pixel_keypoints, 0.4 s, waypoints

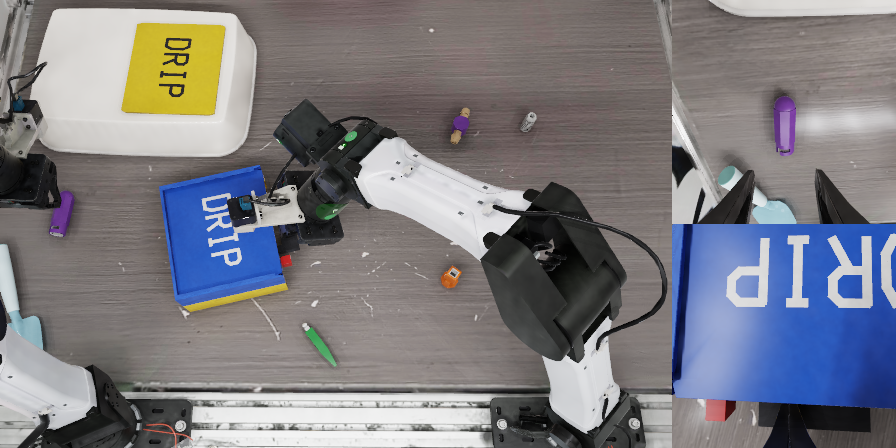R -68 10 835, -47 42 77, -25 -91 34, 0. L -424 -34 830, 2 33 95, 100 5 -4, 48. Camera 851, -2 -33 -94

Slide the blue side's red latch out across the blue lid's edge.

R511487442467552448463530448 L155411500
